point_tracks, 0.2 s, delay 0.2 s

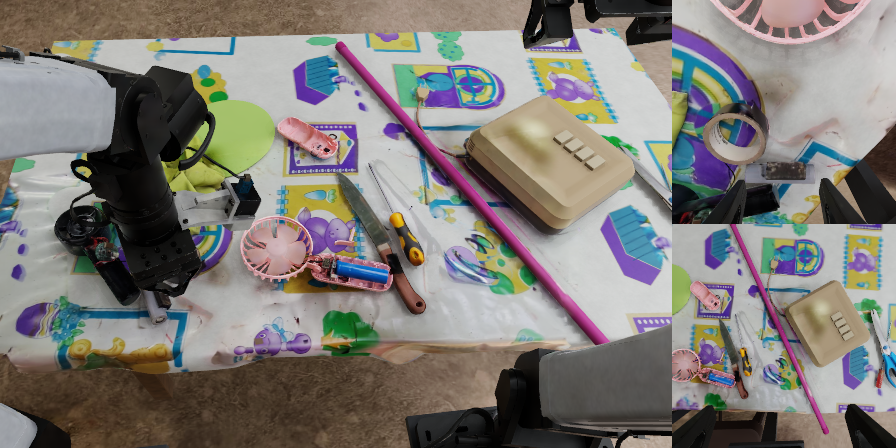R 217 -166 435, -9 13 99, 99 -5 10, 95. L -194 54 582, -6 60 80, 46 72 -51, 53. Camera 570, 6 -57 -82
0: (697.0, -63.4, 0.317)
1: (522.7, 34.0, 0.429)
2: (647.3, 32.1, 0.441)
10: (143.4, 204.7, 0.486)
11: (178.2, 295.3, 0.563)
12: (159.9, 246.7, 0.600)

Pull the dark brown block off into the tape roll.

10: (141.6, 207.9, 0.484)
11: (175.5, 299.1, 0.560)
12: (158.0, 251.0, 0.598)
